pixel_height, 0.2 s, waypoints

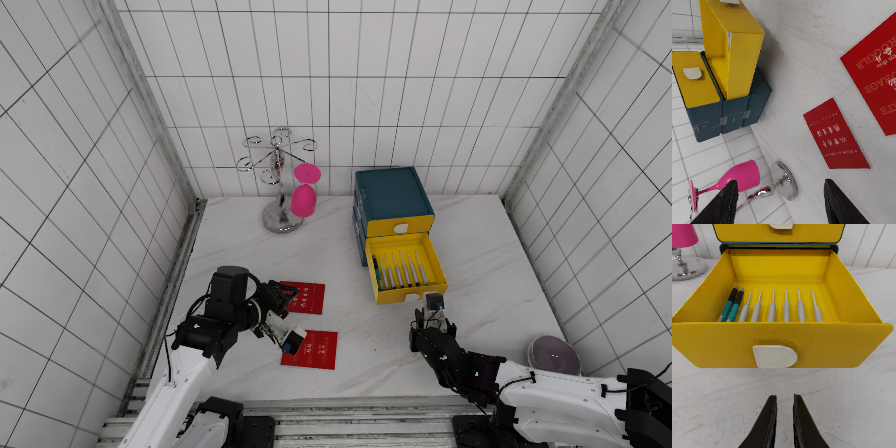R 216 785 371, -10 41 91, 99 -1 11, 15. L -105 710 361, 57 62 53, -45 78 -43, 59. Camera 906, 0 77 64, 100 -1 0

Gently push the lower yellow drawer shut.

R421313122500500500499 L288303195500500500501
